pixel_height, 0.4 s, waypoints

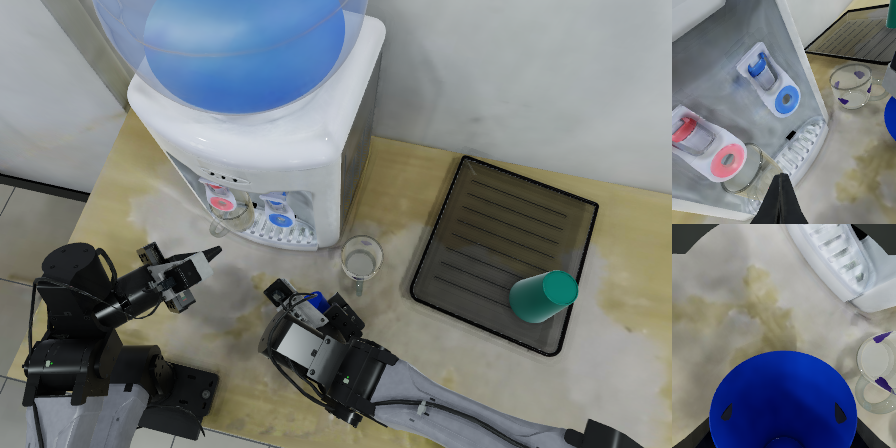R -35 729 101, -21 86 47, 75 -16 64, 75. L -185 635 191, 73 34 59, 43 45 -79, 0. Camera 806, 0 94 35, 100 0 0

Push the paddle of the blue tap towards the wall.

R297303108532530532479 L212253175499501500500
